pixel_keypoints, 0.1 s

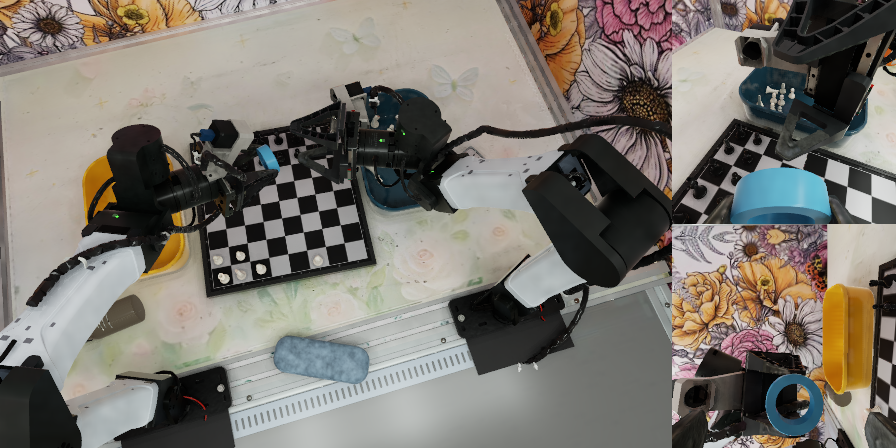R -53 -126 672, -99 -8 6, 3 32 95, 92. L -114 -95 671, 81 -36 47, 53 79 -31, 47. Camera 792, 0 -29 -96

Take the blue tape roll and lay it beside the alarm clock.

R540384493460347486467401489 L355441488434410491427394470
